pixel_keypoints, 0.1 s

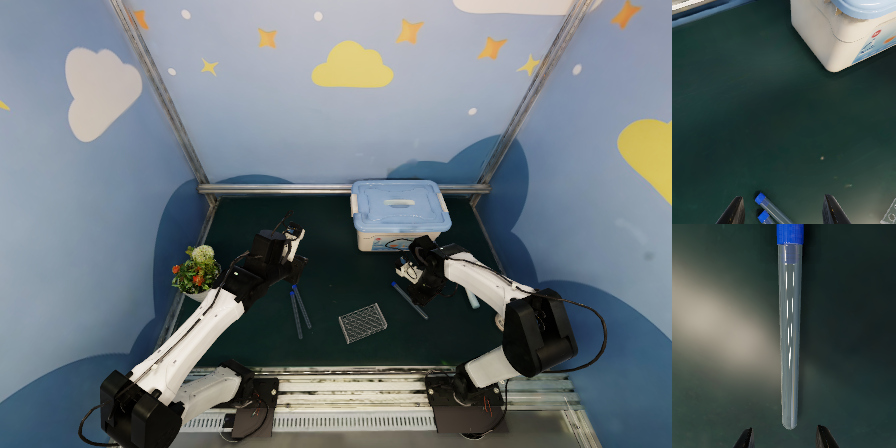R 261 234 860, -3 62 79, 80 -46 40, 32. L -109 99 776, 33 -9 94, 89 35 -28, 44. Camera 884, 0 -64 -77

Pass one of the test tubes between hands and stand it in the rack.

R595586501580618502589606497 L439567500471557502453546498
